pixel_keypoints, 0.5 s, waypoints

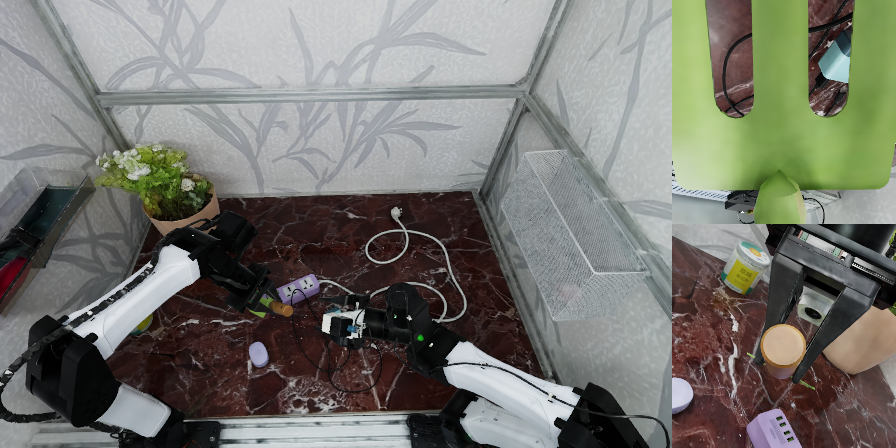R -27 184 731, -93 -8 35, 12 -99 10, 51. L -138 177 783, 55 59 59, 49 -80 35, 23. Camera 896, -1 -65 -76

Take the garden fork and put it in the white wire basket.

R543647490483656487487608485 L401575497444610491438621502
